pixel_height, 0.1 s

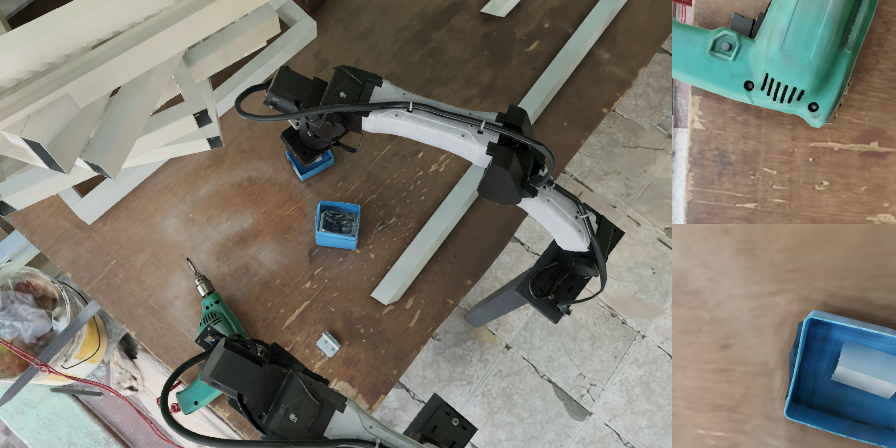R -57 1012 420, -29 95 8, 73 16 67, 5. L -116 937 27, -32 93 16, 59 6 81, 44. Camera 1135, 0 96 27, 100 0 0

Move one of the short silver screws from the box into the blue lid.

R303148078498510493497 L256378198500500500499
